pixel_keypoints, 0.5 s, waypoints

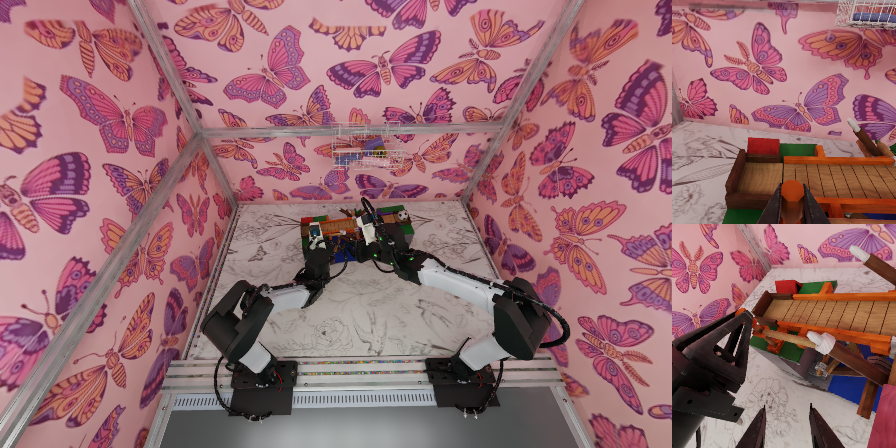R 48 69 818, -71 -15 69, 71 -15 69, 29. L -67 31 852, -12 -73 67, 99 -13 3, 13. Camera 886, -1 -64 -77

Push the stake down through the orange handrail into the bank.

R543542500508532495520528504 L483558511485515509479516510
